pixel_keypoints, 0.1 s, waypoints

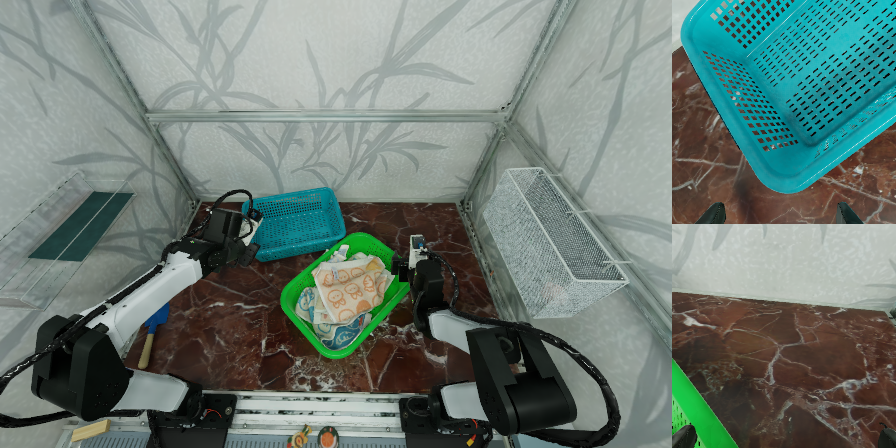R 232 88 811, 7 -55 83, 99 -6 -12, 92. L -268 61 799, 0 -3 100, 87 50 1, 56. Camera 820, -2 -64 -77

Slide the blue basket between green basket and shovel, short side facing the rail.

R583586500 L416510501436534490423508505
